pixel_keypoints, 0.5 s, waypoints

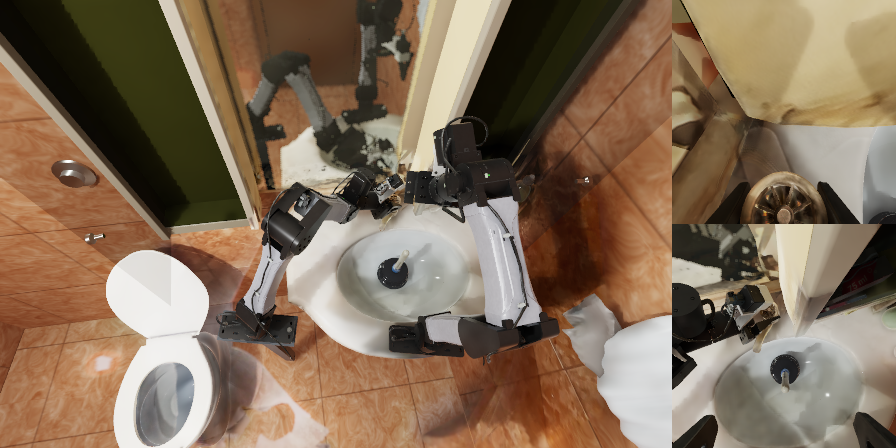R 216 -72 729, 1 -2 100, 100 10 -1, 92. L 190 -74 1024, 83 -4 56, 33 84 -43, 45. Camera 931, 2 -46 -89

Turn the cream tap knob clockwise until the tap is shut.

R611446500 L527463489562480483551448493
